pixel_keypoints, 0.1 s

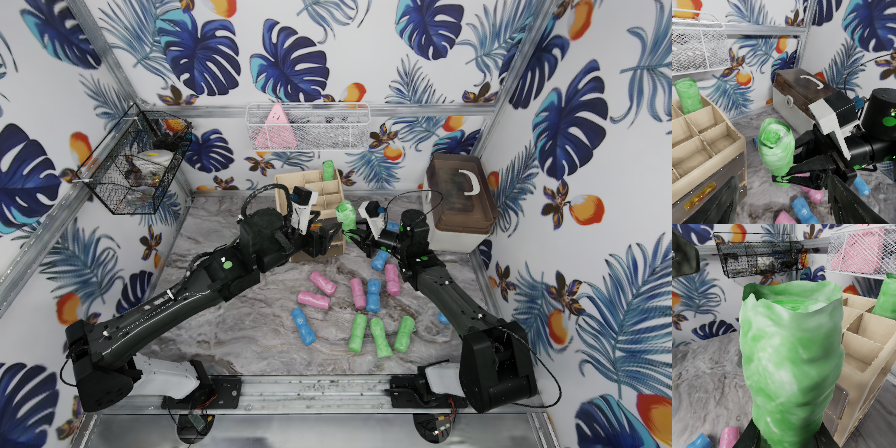R 34 13 768, -88 -27 40, 47 -66 59, 26. L -22 -7 660, 67 -40 62, 74 41 -53, 67. Camera 886, 0 -62 -78

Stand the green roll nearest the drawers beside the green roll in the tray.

R555523487511506494514499473 L451529500505508497477484503
